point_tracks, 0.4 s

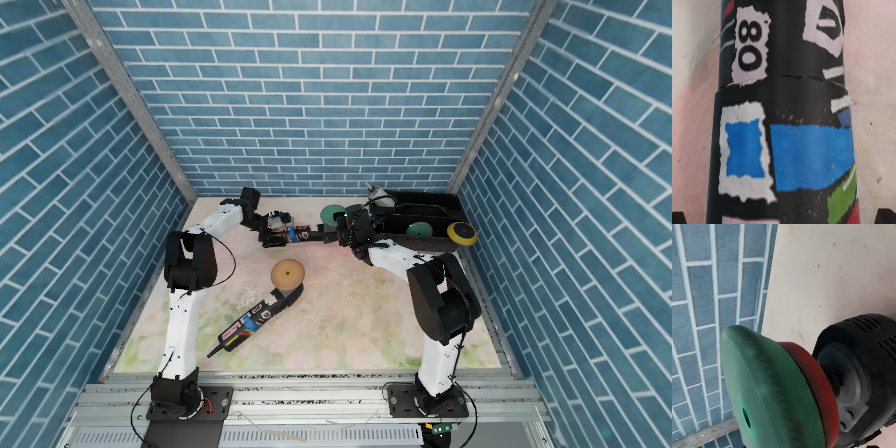R 11 -4 864, -36 -29 89, 20 91 37, 64. L -205 41 955, 62 37 70, 8 85 -52, 86. Camera 798, 1 -64 -77
0: (353.5, 233.8, 0.757)
1: (336.8, 211.8, 0.848)
2: (341.4, 233.5, 0.879)
10: (257.5, 223.0, 0.871)
11: (282.9, 246.7, 0.927)
12: (283.8, 222.8, 0.982)

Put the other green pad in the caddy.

0: (353.5, 233.8, 0.757)
1: (336.9, 212.4, 0.849)
2: (341.3, 232.9, 0.878)
10: (257.6, 223.0, 0.872)
11: (283.0, 246.2, 0.929)
12: (283.8, 223.4, 0.982)
